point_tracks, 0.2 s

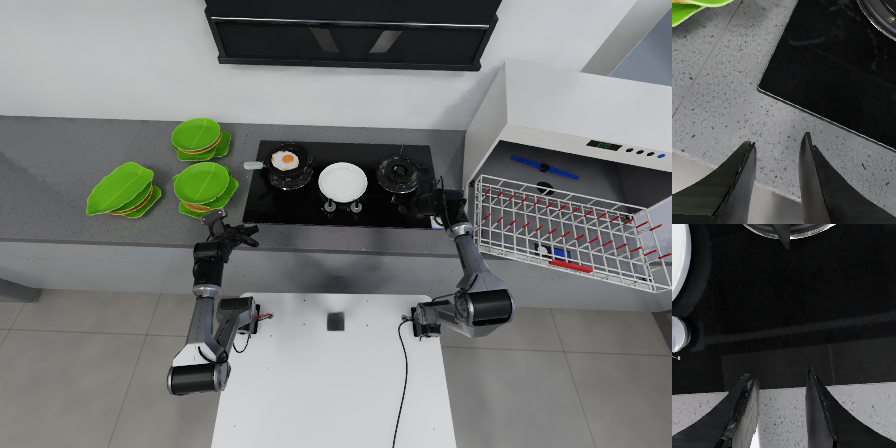R 226 -49 899, -21 5 98, 94 29 18, 27. L -301 21 865, -5 -22 98, 95 -32 -3, 26. Camera 865, 1 -48 -88
0: (425.6, 204.1, 0.782)
1: (399.7, 206.4, 0.895)
2: (412.8, 210.9, 0.903)
10: (225.8, 241.4, 0.748)
11: (245.9, 228.2, 0.865)
12: (231.8, 233.0, 0.866)

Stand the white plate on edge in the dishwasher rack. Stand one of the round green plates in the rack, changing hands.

0: (415.8, 192.2, 0.802)
1: (389.5, 197.3, 0.912)
2: (401.5, 203.3, 0.922)
10: (222.3, 233.3, 0.742)
11: (241.5, 218.5, 0.856)
12: (229.1, 226.2, 0.860)
